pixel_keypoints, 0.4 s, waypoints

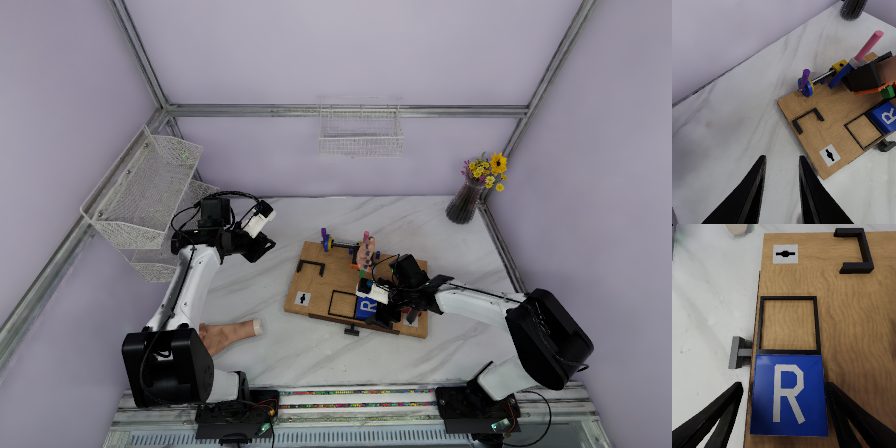R 102 245 866, -64 41 66, 19 -74 64, 82. L -192 48 820, 45 3 89, 76 52 -40, 34. Camera 883, 1 -63 -77

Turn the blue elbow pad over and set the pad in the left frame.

R565608506531645510535601502 L399527500437532502426519498
